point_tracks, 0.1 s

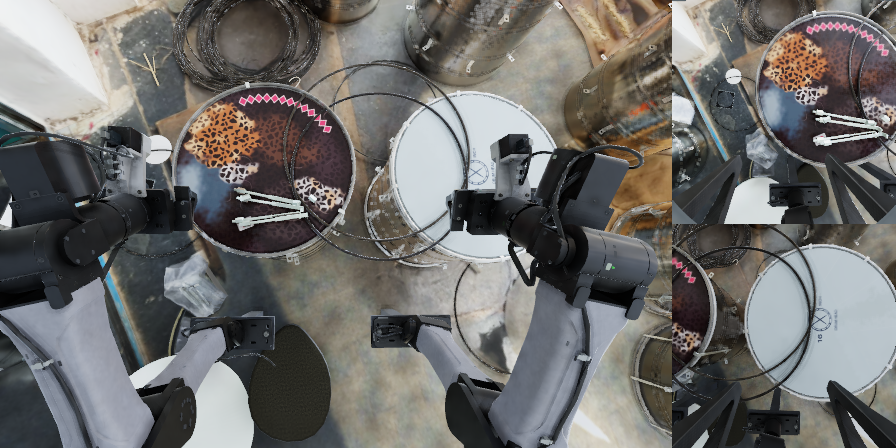R 248 -42 526, -6 -32 95, 100 -2 5, 92. L -290 -44 502, -3 -31 95, 100 2 3, 92. Camera 1110, 5 -17 -99
0: (520.4, 221.3, 0.412)
1: (445.6, 200.7, 0.523)
2: (507.4, 199.8, 0.529)
10: (115.5, 218.9, 0.388)
11: (197.5, 198.8, 0.504)
12: (129.7, 197.2, 0.500)

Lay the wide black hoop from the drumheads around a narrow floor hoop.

0: (516.6, 224.8, 0.414)
1: (454.2, 202.5, 0.525)
2: (493.4, 204.3, 0.530)
